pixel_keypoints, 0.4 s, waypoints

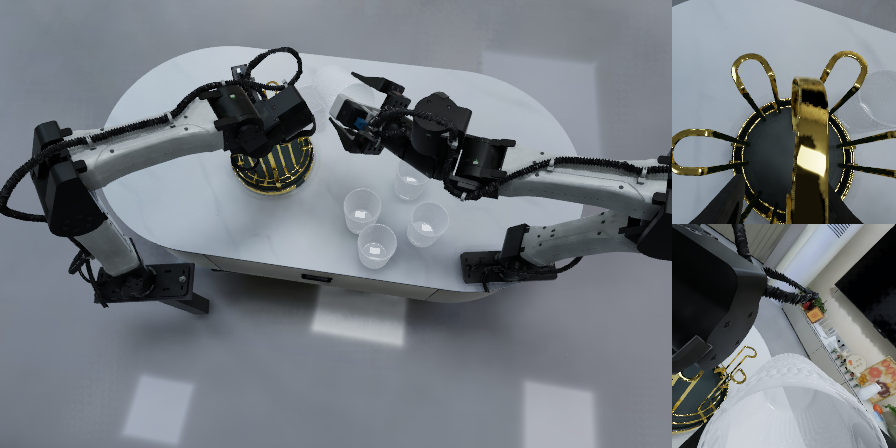R 18 -205 649, -72 -60 35, 46 -79 -41, 76. L -165 -200 797, -20 -36 91, 96 -25 11, 46. Camera 854, -2 -35 -94

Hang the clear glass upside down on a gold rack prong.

R568359445498312401516263417 L418367426437344435401357436
